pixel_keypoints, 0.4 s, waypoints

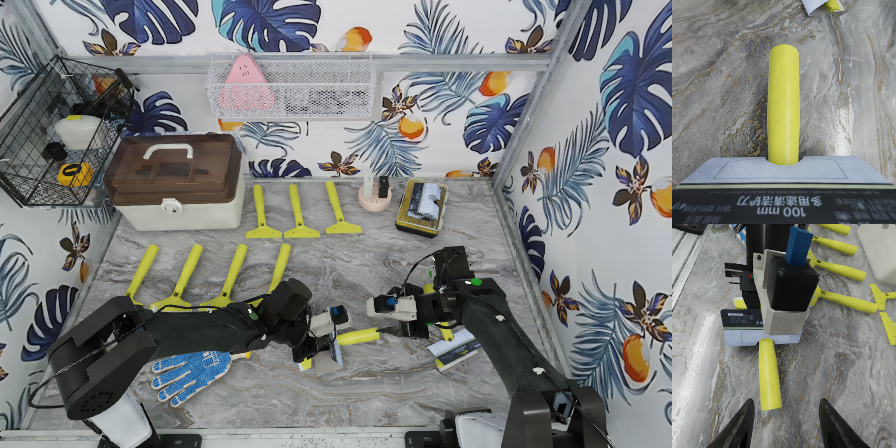R 93 194 806, -76 29 58, -4 -91 41, 50. L -13 260 866, 68 37 64, 18 75 -63, 23. Camera 883, 0 -63 -78

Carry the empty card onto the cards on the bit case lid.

R594652413536661446544613437 L443627447487634478482623460
